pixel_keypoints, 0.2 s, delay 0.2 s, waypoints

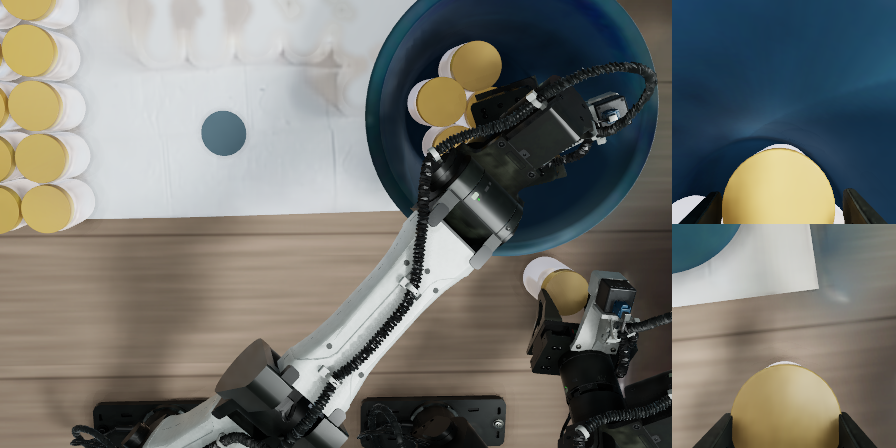R 282 94 808, 3 -69 72, 99 10 5, 54. L 229 -118 761, 51 -36 78, 36 91 19, 66. Camera 855, 3 18 -98

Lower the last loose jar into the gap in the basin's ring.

R771771427717628435770636434 L661398436706408447680293444
